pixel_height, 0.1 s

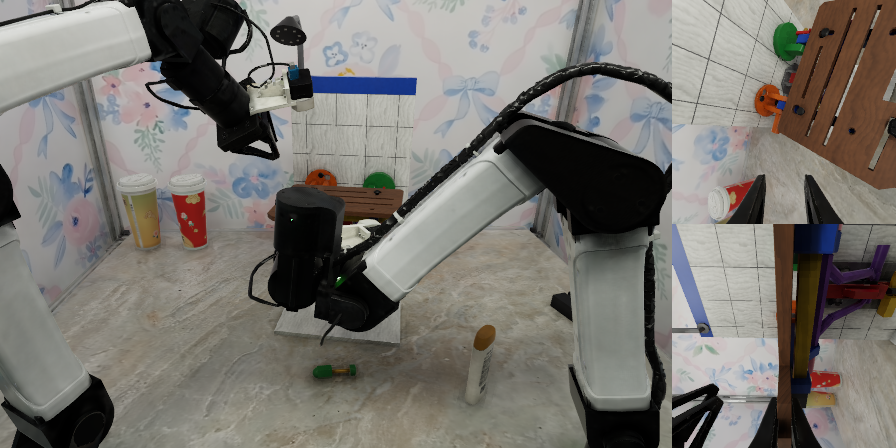R -41 243 582, 2 -1 100, 2 100 1, 8. L -101 147 645, 44 68 59, 19 57 -80, 27. Camera 484, 0 40 92, 100 -1 0

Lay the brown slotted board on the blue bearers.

R312217240500501499492 L270145337500500500499
